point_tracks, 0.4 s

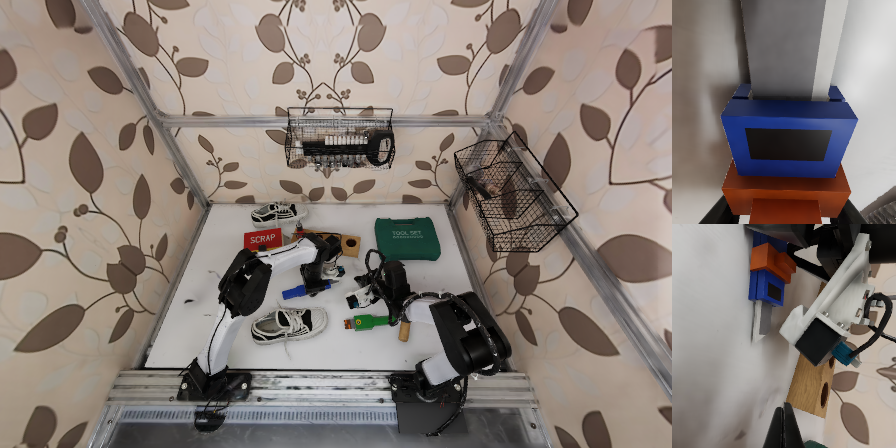R 76 192 929, -62 -12 77, -24 -91 -34, 0. L -91 230 969, -15 66 73, 30 74 -61, 56. Camera 912, -1 -63 -77
0: (384.2, 289.8, 0.836)
1: (358.6, 281.6, 0.933)
2: (357.3, 276.7, 0.926)
10: (313.9, 269.4, 0.881)
11: (313.6, 296.7, 0.946)
12: (308.6, 278.3, 0.992)

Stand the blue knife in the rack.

0: (384.2, 289.8, 0.836)
1: (358.6, 281.5, 0.933)
2: (357.3, 276.7, 0.926)
10: (313.6, 269.5, 0.882)
11: (312.9, 296.3, 0.948)
12: (308.4, 278.9, 0.992)
